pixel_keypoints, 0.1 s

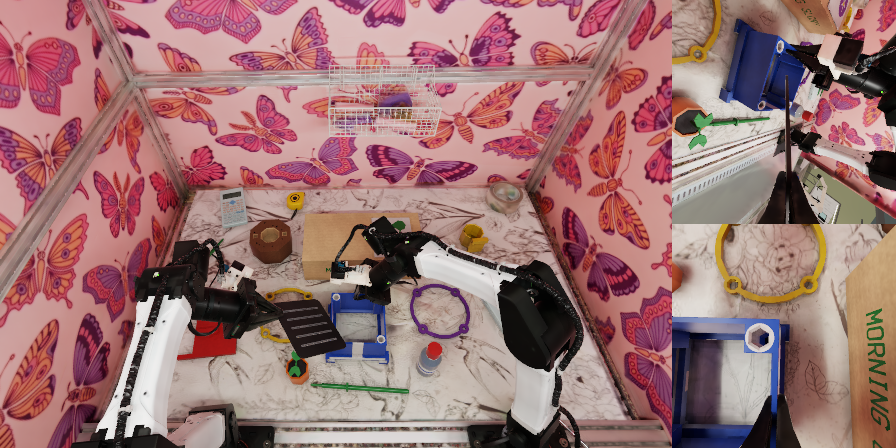R 53 174 889, -49 55 68, 3 -77 64, 3. L -116 173 710, 80 25 55, 52 -75 -41, 3. Camera 880, -1 -64 -77

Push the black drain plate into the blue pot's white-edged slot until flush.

R552571490523610494524601489 L382620501444628503439636499
